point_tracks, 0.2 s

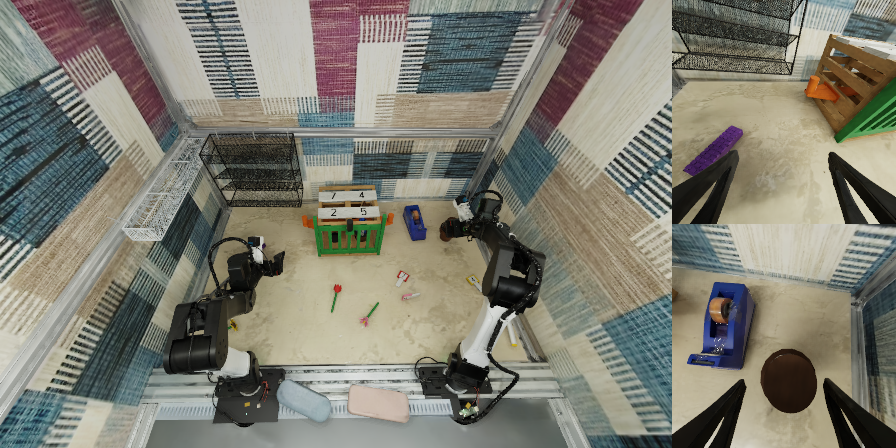R 465 6 1015, -13 -7 99, 98 -16 11, 80. L -241 106 937, 26 -49 83, 96 8 -25, 93. Camera 897, -2 -64 -77
0: (472.9, 227.9, 0.896)
1: (441.3, 227.5, 1.010)
2: (464.8, 223.5, 1.021)
10: (253.1, 274.3, 0.837)
11: (284.4, 254.7, 0.923)
12: (256.8, 251.3, 0.951)

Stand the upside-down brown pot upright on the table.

0: (471.6, 227.4, 0.906)
1: (441.0, 226.3, 1.020)
2: (464.5, 222.7, 1.029)
